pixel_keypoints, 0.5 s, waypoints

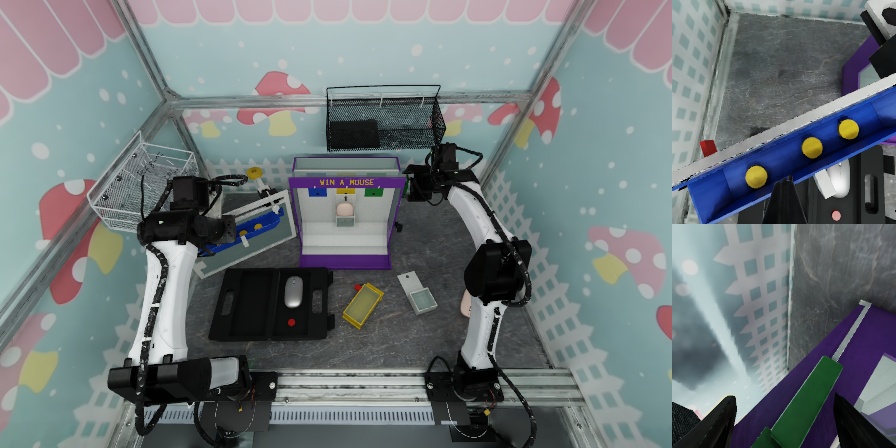R 235 -133 927, -36 -10 93, 0 99 10, 67. L -290 19 726, -5 6 100, 100 -8 5, 0. Camera 881, -1 -62 -78

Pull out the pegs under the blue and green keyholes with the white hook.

R594432507570420507570448505 L370508500394511500384511500
